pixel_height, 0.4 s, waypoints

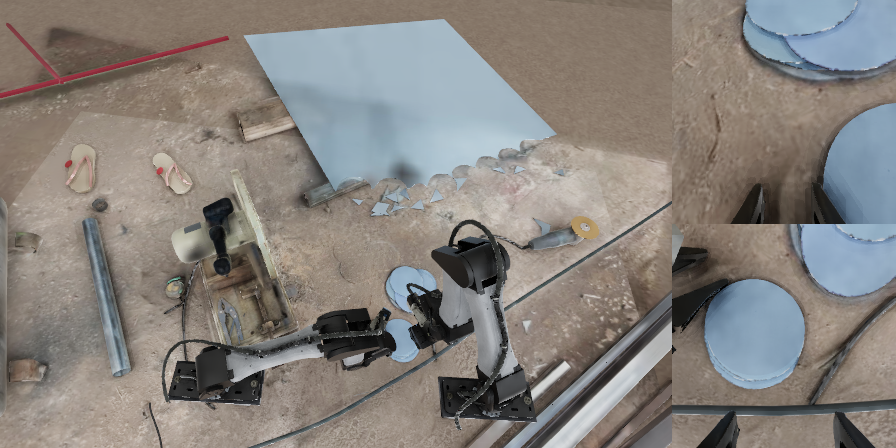R 278 1103 291, -9 98 19, 90 0 44, 60. L 159 1210 345, 36 63 69, 86 8 -51, 31. Camera 1224, 1 85 52, 100 -2 0

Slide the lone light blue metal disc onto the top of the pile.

R431332159501499500499 L376322034500500500501
